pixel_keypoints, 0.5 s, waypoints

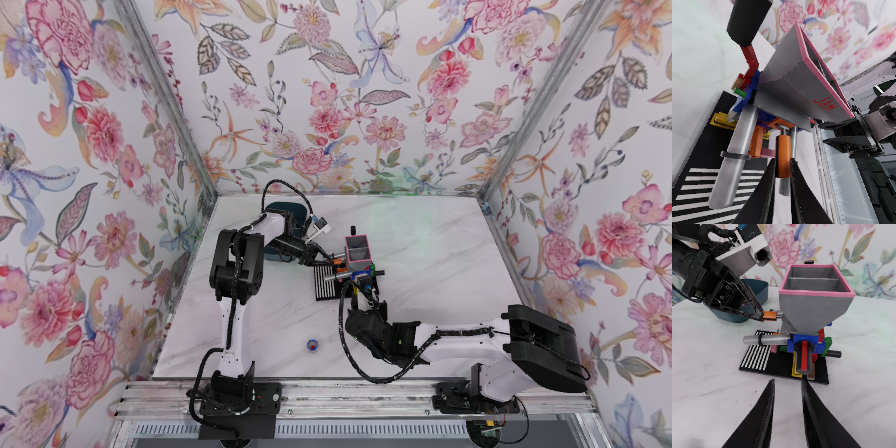R 63 198 805, -23 -43 87, 97 -19 16, 27. L -21 116 880, 90 41 11, 7 11 -99, 16. Camera 882, 1 -63 -77

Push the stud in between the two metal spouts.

R537653500513608500531602502 L457534502494558512493556494
